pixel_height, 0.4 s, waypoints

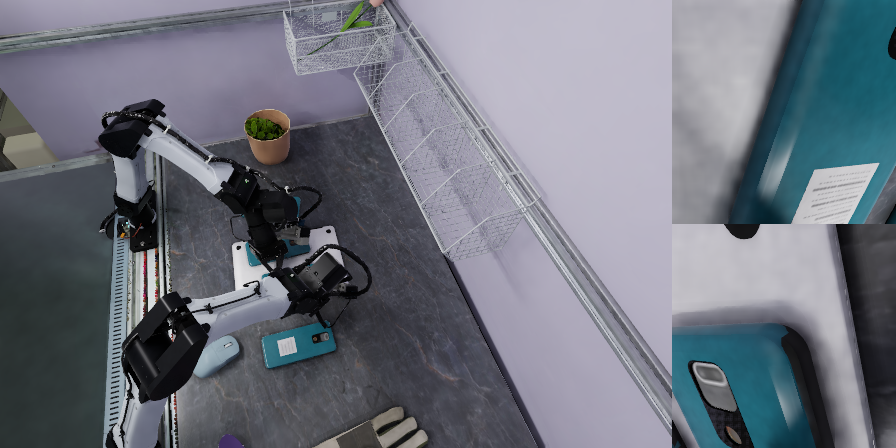R -70 895 437, -4 82 57, -7 57 -82, 0. L -148 895 467, 23 83 -51, 49 -55 -67, 0. Camera 929, 0 82 57, 100 0 0

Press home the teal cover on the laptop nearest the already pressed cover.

R303274070501499500500 L281253080499500496500
